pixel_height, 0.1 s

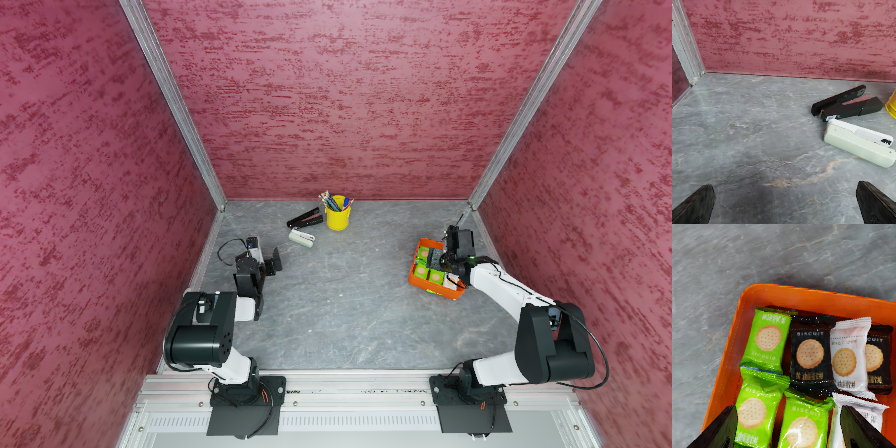R 362 786 505, 6 79 61, 98 7 -19, 66. L -244 778 526, -6 28 96, 100 -5 7, 92. Camera 893, 1 77 64, 100 -1 0

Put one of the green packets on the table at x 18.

R441266095474511504487
